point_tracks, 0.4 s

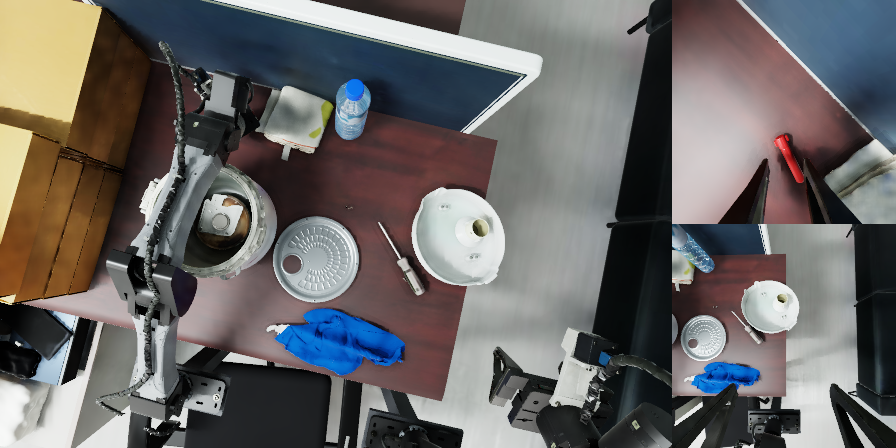R 276 197 524, 8 -41 91, 97 23 1, 93. L -223 -230 816, -15 -38 91, 86 -51 -7, 36. Camera 836, 1 -5 -100
0: (574.6, 444.2, 0.414)
1: (493.1, 354.6, 0.523)
2: (570.7, 372.8, 0.524)
10: (228.7, 127.4, 0.707)
11: (245.4, 112.6, 0.814)
12: (224.0, 126.0, 0.818)

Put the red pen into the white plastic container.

10: (231.0, 129.4, 0.721)
11: (248.9, 116.3, 0.830)
12: (228.0, 129.3, 0.834)
